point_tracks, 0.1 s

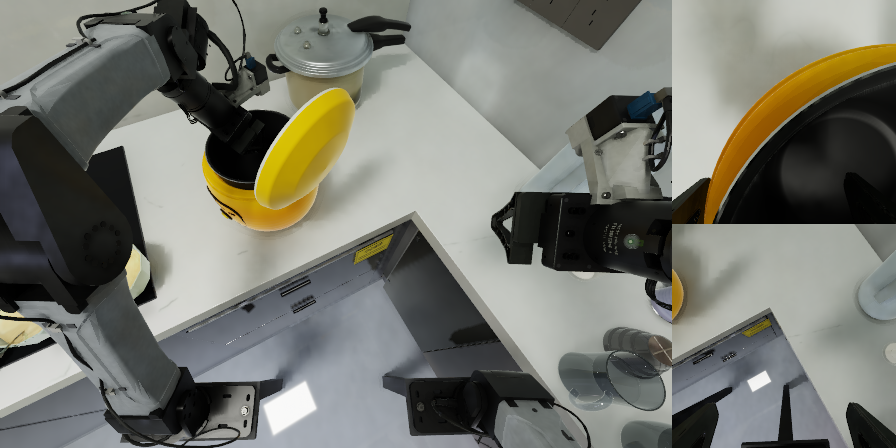R 234 0 315, 0 -11 99, 100 3 0, 92. L -184 -180 558, 23 13 96, 76 59 -27, 92. Camera 562, 1 -46 -89
0: (663.5, 241.6, 0.196)
1: (491.2, 222.4, 0.315)
2: (587.9, 225.5, 0.315)
10: (205.1, 102.6, 0.442)
11: (264.8, 149.8, 0.543)
12: (227.7, 122.2, 0.573)

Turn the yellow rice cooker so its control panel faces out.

0: (663.6, 241.7, 0.196)
1: (491.1, 222.4, 0.315)
2: (588.1, 225.5, 0.315)
10: (205.3, 101.8, 0.441)
11: (266.0, 149.1, 0.540)
12: (229.1, 121.2, 0.571)
